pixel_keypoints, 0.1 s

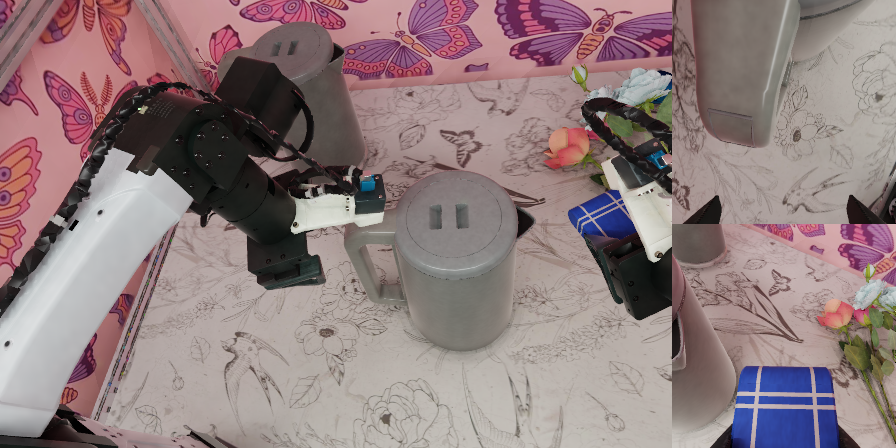R 284 8 500, -10 -33 94, 89 -46 -7, 51. L -25 31 565, 42 42 81, 11 86 -50, 70. Camera 700, -23 -52 -82

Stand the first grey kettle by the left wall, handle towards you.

R867590501765519497793499502 L431421490489561485492450487
